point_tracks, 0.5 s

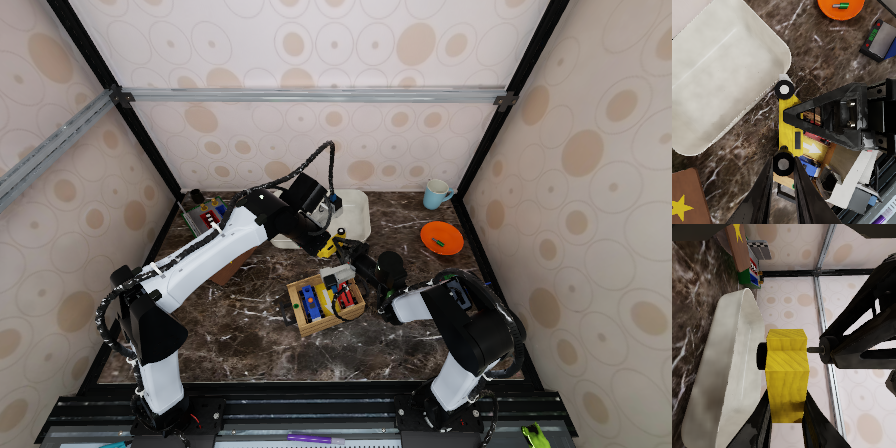R 1 54 754, -71 -55 44, 1 -63 -77, 26. L -40 46 704, 34 29 89, 71 55 -45, 21. Camera 795, 1 -64 -77
0: (369.3, 270.1, 0.701)
1: (336.4, 247.9, 0.772)
2: (336.6, 238.4, 0.736)
10: (299.6, 228.9, 0.597)
11: (326.0, 246.3, 0.695)
12: (315.3, 237.2, 0.713)

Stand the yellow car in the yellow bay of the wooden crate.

0: (369.2, 270.4, 0.702)
1: (336.4, 246.9, 0.768)
2: (336.6, 240.2, 0.743)
10: (300.4, 230.2, 0.598)
11: (326.0, 245.0, 0.699)
12: (318.2, 238.4, 0.712)
